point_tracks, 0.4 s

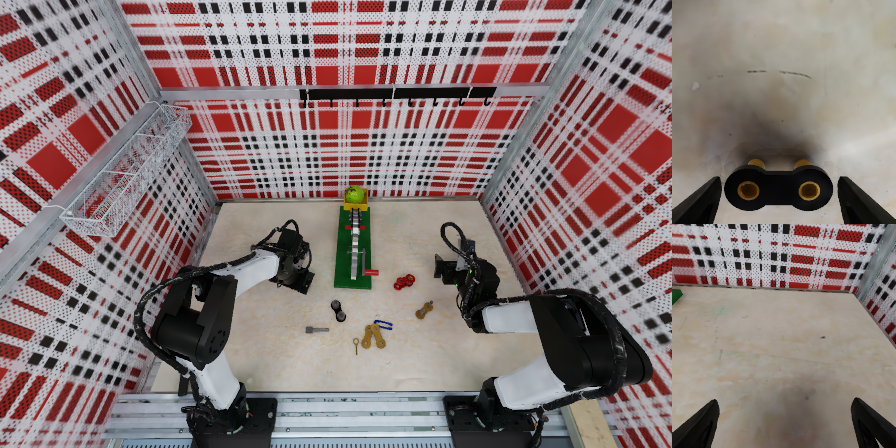R 371 105 826, 8 -50 86, 100 -1 -10, 93. L -129 188 851, 11 43 90, 93 28 -25, 82. Camera 806, -1 -64 -77
0: (466.8, 283.8, 0.723)
1: (434.9, 257.3, 0.832)
2: (472.1, 257.3, 0.820)
10: (285.9, 272.0, 0.743)
11: (310.7, 287.0, 0.838)
12: (282.7, 276.6, 0.863)

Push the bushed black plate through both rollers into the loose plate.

0: (466.8, 283.8, 0.723)
1: (434.9, 257.3, 0.831)
2: (472.1, 257.3, 0.820)
10: (285.8, 272.1, 0.743)
11: (306.8, 285.7, 0.841)
12: (286.0, 278.0, 0.860)
